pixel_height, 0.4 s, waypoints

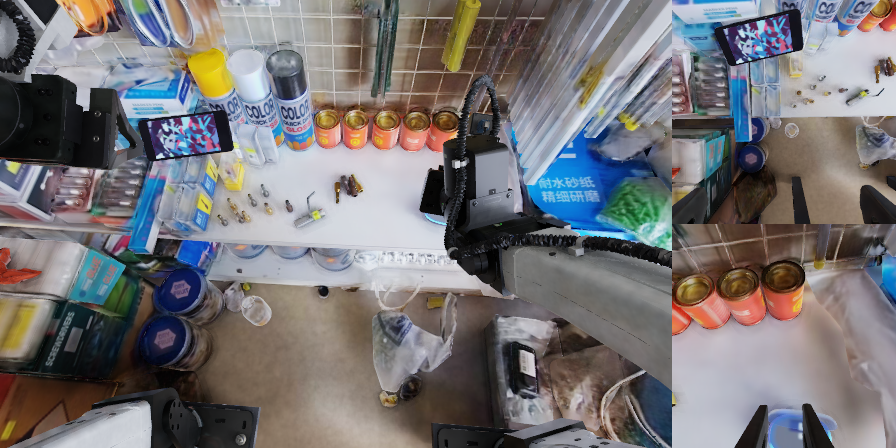R 172 471 328, 13 59 80, 98 5 -19, 22. L -264 261 235, 2 89 45, 100 1 -8, 94. Camera 575, -3 89 46, 100 4 0

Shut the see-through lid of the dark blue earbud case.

R458182081482512499501 L087143313
